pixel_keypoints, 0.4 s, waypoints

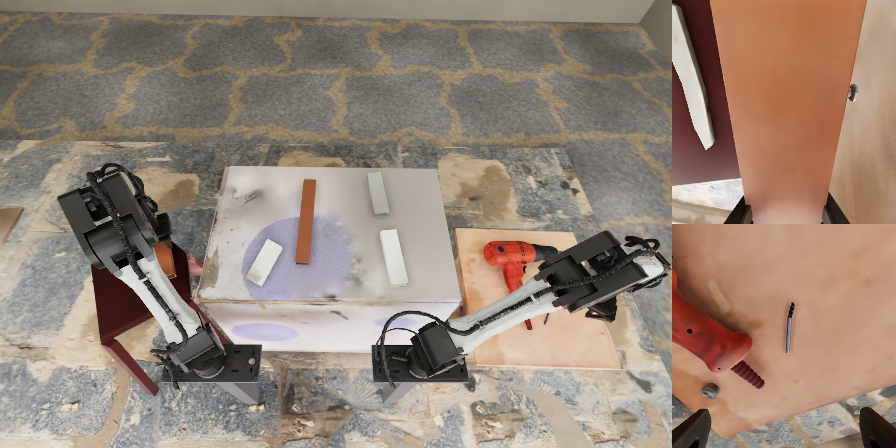R 613 208 956, -8 51 85, 85 49 -21, 93. L -463 61 972, 0 57 82, 92 -32 22, 37. Camera 1007, 2 -55 -84

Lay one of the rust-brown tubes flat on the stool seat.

R765593500711601501756637499 L298513518322547514315550522
